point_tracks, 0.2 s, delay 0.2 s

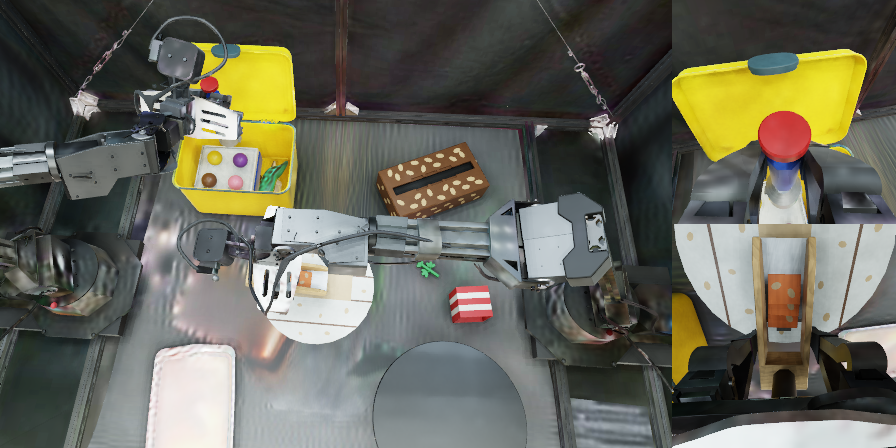R -95 81 730, -19 35 92, -9 93 -37, 46. L -195 -209 745, 21 -55 81, 97 23 -9, 22. Camera 871, 0 -37 -93
0: (283.4, 252.6, 0.620)
1: (280.1, 254.5, 0.742)
2: (274.7, 293.8, 0.718)
10: (183.7, 124.9, 0.649)
11: (230.6, 100.3, 0.743)
12: (206.7, 95.1, 0.747)

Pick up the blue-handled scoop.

0: (312.9, 256.0, 0.617)
1: (284.7, 257.3, 0.728)
2: (280.2, 289.6, 0.709)
10: (182.8, 123.2, 0.646)
11: (225.7, 97.3, 0.741)
12: (210.4, 94.0, 0.743)
